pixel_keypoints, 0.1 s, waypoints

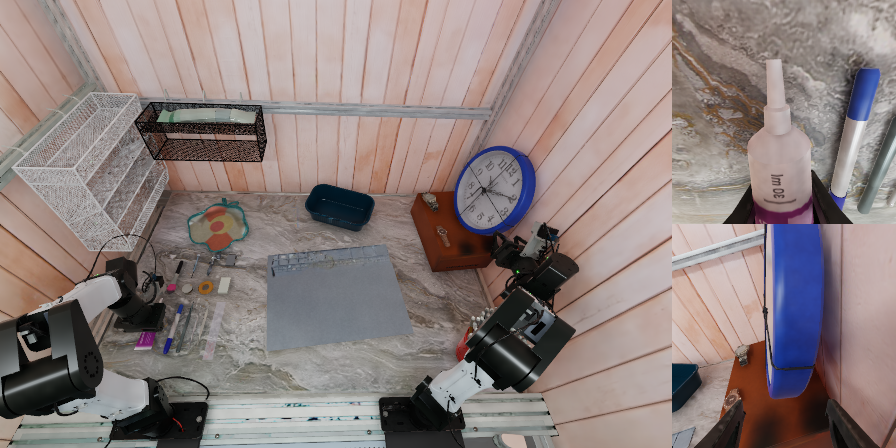R 471 37 820, 2 -68 73, 96 23 18, 62. L -497 282 815, -6 62 78, 100 2 6, 31. Camera 853, 4 -64 -77

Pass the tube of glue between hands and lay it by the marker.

R689574508655517506682528510 L300633501328662496313662497
